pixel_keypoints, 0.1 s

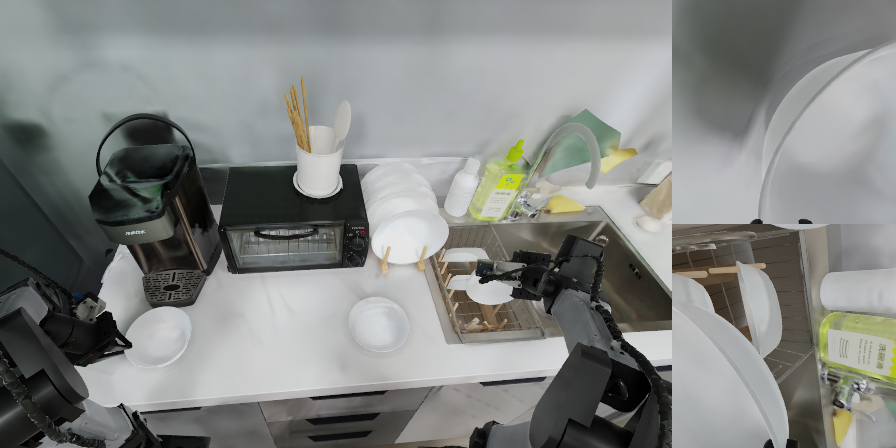R 392 94 806, -9 -15 98, 14 -98 -14, 5. L -451 262 747, 29 48 83, 81 -59 6, 17. Camera 813, 3 -68 -73

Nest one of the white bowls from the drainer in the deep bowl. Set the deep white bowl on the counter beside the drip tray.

R706578488664583483667572492 L239668505298680502281699500
